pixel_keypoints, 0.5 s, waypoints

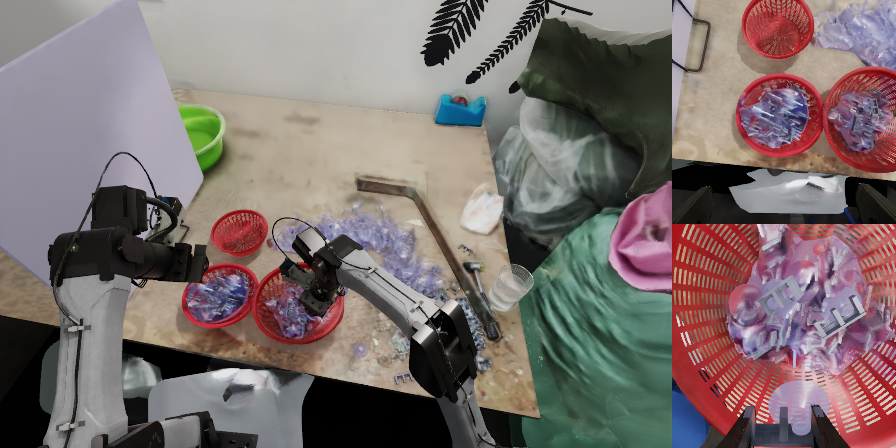R -52 203 827, -25 61 75, 52 -57 64, 35. L -302 78 663, 3 17 98, 100 5 -4, 92. Camera 879, 1 -64 -77

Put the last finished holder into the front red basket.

R483605565468644566478623556 L312553500375561500319557500
